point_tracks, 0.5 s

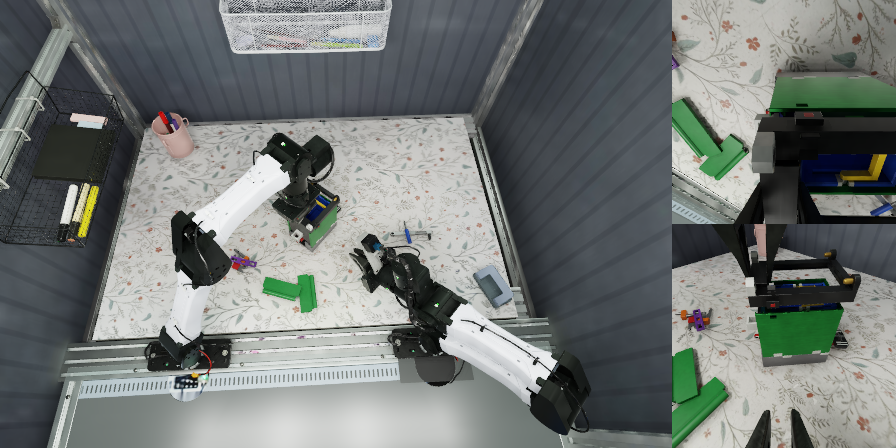R 49 75 896, -68 -41 61, 69 -64 33, 14. L -92 -19 919, -1 46 89, 62 -69 37, 21. Camera 965, 0 -46 -89
0: (393.8, 278.8, 0.823)
1: (351.3, 259.1, 0.891)
2: (360.7, 249.8, 0.902)
10: (295.2, 190.6, 0.812)
11: (304.8, 210.9, 0.926)
12: (293.9, 222.1, 0.911)

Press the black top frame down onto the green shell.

0: (393.8, 278.8, 0.823)
1: (351.4, 259.0, 0.891)
2: (360.6, 249.9, 0.902)
10: (294.5, 191.8, 0.822)
11: (302.7, 213.3, 0.934)
12: (294.6, 221.7, 0.922)
